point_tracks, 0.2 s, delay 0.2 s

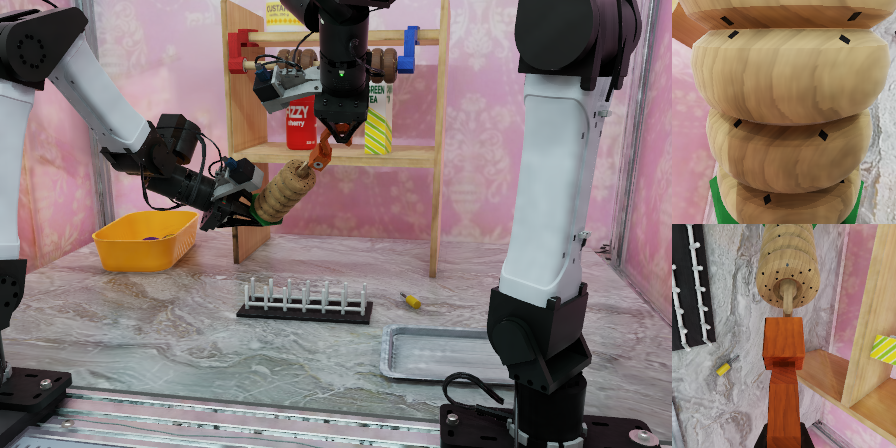R 8 -128 794, -1 57 82, 8 -82 57, 13. L -133 -14 988, 85 36 38, -10 82 -56, 20. Camera 358, 0 -97 -25
0: (343.2, 62.2, 0.696)
1: (341.0, 140.4, 0.785)
2: (342.6, 123.3, 0.804)
10: (193.7, 189.4, 0.943)
11: (257.3, 225.4, 0.977)
12: (261.3, 206.7, 0.999)

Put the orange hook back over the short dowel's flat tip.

0: (343.3, 59.1, 0.694)
1: (340.0, 133.8, 0.788)
2: (341.2, 123.3, 0.799)
10: (193.7, 189.4, 0.942)
11: (258.0, 222.5, 0.980)
12: (260.7, 209.5, 0.996)
